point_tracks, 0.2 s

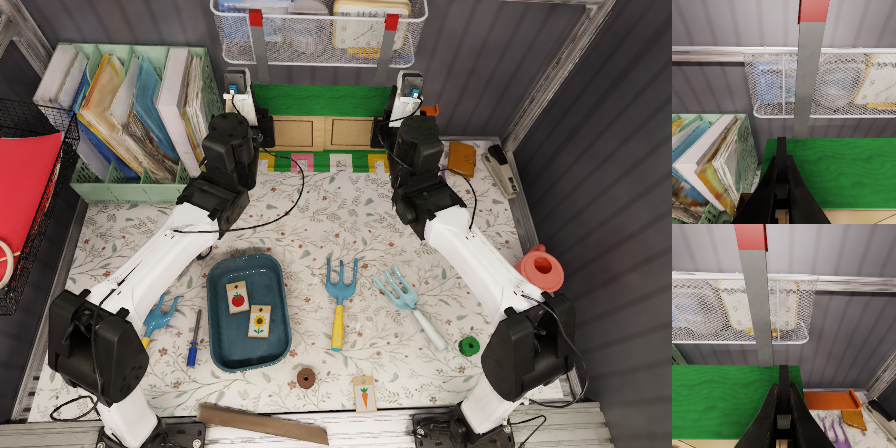R 113 -230 745, -3 -85 52, 100 0 6, 10. L -161 -229 731, -3 -85 53, 100 0 6, 10. Camera 908, 5 -46 -89
0: (403.4, 149.9, 0.683)
1: (387.9, 101.5, 0.745)
2: (403.7, 101.8, 0.746)
10: (242.2, 148.4, 0.668)
11: (256.8, 99.8, 0.732)
12: (240.4, 99.5, 0.730)

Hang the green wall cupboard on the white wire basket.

0: (402.9, 150.5, 0.687)
1: (390.3, 103.0, 0.750)
2: (400.7, 103.3, 0.752)
10: (243.0, 148.8, 0.671)
11: (255.1, 100.8, 0.736)
12: (244.2, 100.6, 0.735)
